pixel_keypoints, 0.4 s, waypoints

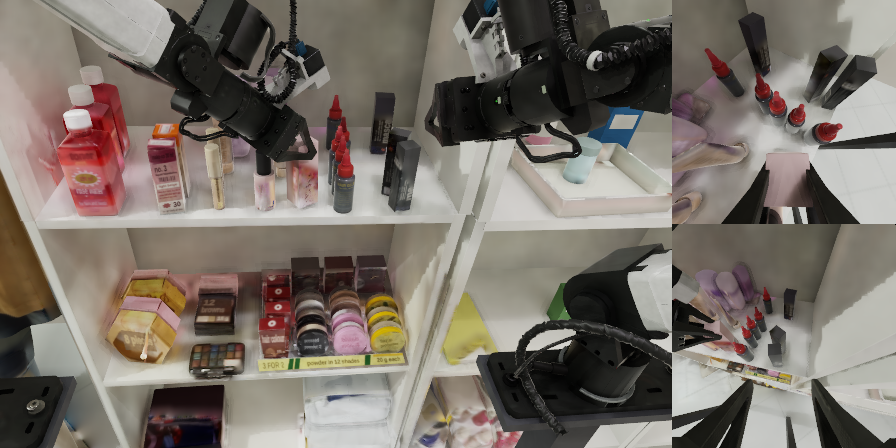R 145 -127 579, -28 -4 96, 95 -14 28, 61. L -49 -110 678, 56 28 78, 61 49 -62, 29. Camera 420, 5 -79 -61

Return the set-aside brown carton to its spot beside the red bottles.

R681316500590350501645342499 L404310478476371483458353479
